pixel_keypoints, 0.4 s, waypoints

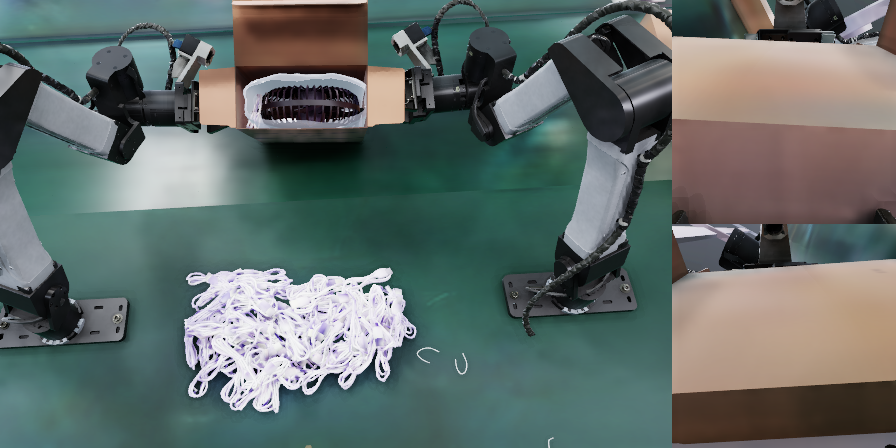R 60 -196 831, -99 10 2, 2 -3 100, 88. L -157 -184 833, 100 0 3, 3 4 -100, 85. Camera 809, -2 -43 -90

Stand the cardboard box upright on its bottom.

R607298484533284483530329477 L331321480400294475412341480
